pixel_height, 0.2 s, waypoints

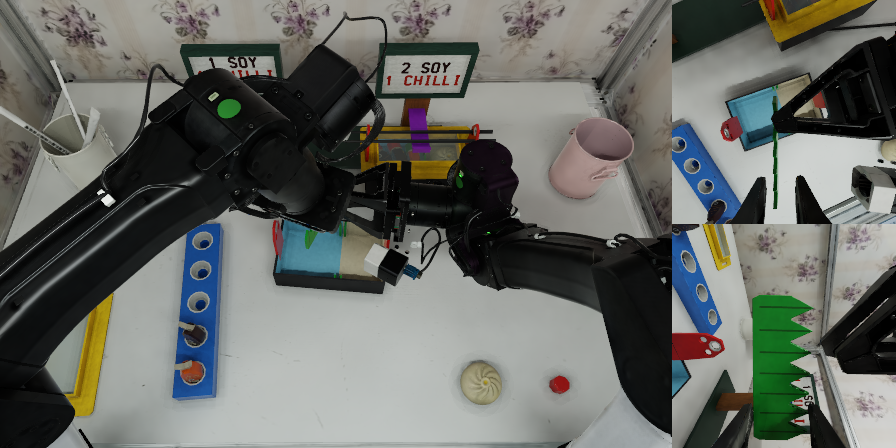R 5 527 335, -99 3 11, -2 -100 7, 37. L -24 481 295, 19 93 31, 91 -5 -41, 20. Camera 717, 0 87 49, 100 0 0

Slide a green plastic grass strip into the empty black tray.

R341198190500500500496 L317207233499500500501
